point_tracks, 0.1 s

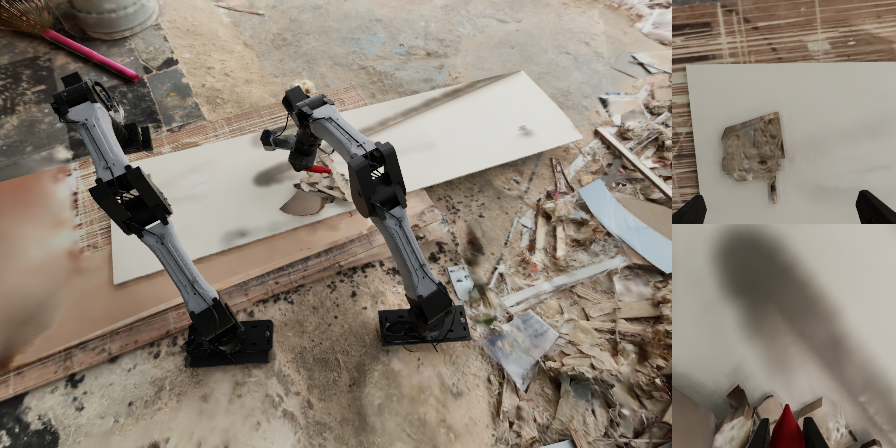R -106 -167 1028, -28 38 88, 19 -88 44, 22. L -537 -184 951, -12 24 96, 95 -25 19, 94. Camera 891, -1 -47 -88
0: (307.6, 140.5, 0.922)
1: (296.8, 171.3, 1.019)
2: (300.2, 159.3, 1.037)
10: (109.6, 131.6, 0.835)
11: (154.1, 149.1, 0.962)
12: (108.2, 158.6, 0.940)

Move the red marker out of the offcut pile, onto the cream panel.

0: (308.1, 136.7, 0.907)
1: (296.9, 167.3, 1.004)
2: (300.0, 156.5, 1.021)
10: (109.6, 131.6, 0.835)
11: (154.2, 149.1, 0.961)
12: (108.1, 158.6, 0.940)
